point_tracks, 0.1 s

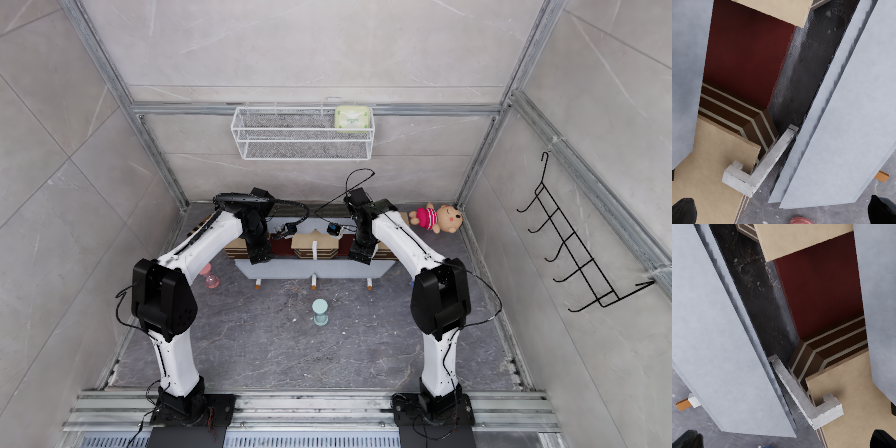R 89 69 915, 3 37 93, 31 -89 34, 89. L -231 68 917, -4 38 93, 30 89 -35, 89. Camera 888, 0 -65 -76
0: (366.9, 233.1, 0.804)
1: (359.5, 262.3, 0.897)
2: (369.2, 230.7, 0.934)
10: (254.0, 232.4, 0.806)
11: (266.2, 262.0, 0.898)
12: (258.8, 230.1, 0.936)

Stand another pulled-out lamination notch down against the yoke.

0: (363.8, 236.3, 0.801)
1: (355.6, 267.2, 0.888)
2: (367.6, 236.3, 0.930)
10: (257.1, 235.2, 0.802)
11: (269.7, 266.5, 0.888)
12: (260.4, 235.4, 0.931)
